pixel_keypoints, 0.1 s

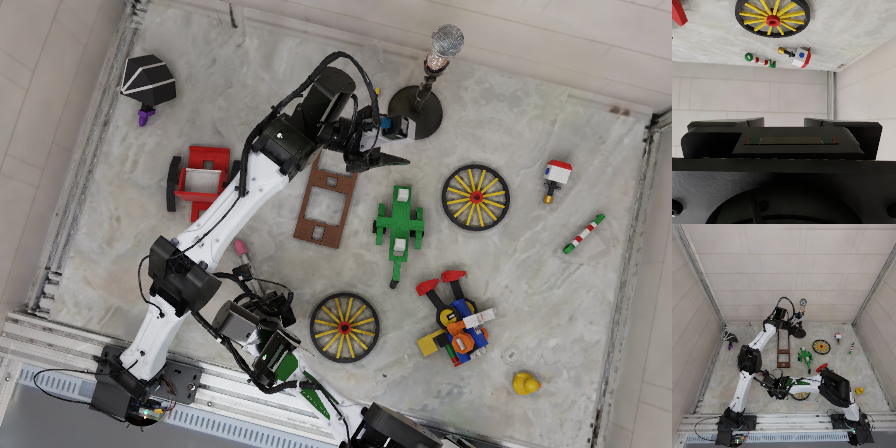R -149 151 1113, -19 -32 93, -92 40 -5, 29. L 115 -125 946, 90 16 41, 11 -98 15, 34. Camera 1139, 0 -13 -99

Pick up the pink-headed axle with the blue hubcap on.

R430653499435602499416615499 L504367500568367500565416499
